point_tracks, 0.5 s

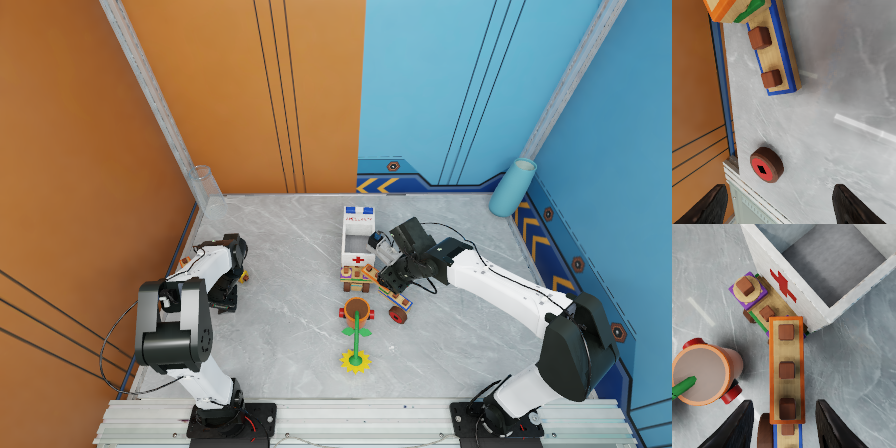R 134 137 842, -34 31 89, 68 -57 45, 45. L -351 226 859, -55 63 55, 82 30 48, 75. Camera 871, -1 -65 -76
0: (411.6, 267.5, 0.735)
1: (379.1, 284.0, 0.827)
2: (394.0, 268.1, 0.856)
10: (221.5, 284.1, 0.793)
11: (223.4, 310.7, 0.882)
12: (187.4, 304.6, 0.836)

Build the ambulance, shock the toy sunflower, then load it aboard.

0: (411.6, 267.6, 0.735)
1: (379.0, 284.2, 0.827)
2: (394.2, 268.0, 0.856)
10: (177.7, 296.0, 0.751)
11: (196.3, 336.3, 0.808)
12: (168.2, 318.6, 0.832)
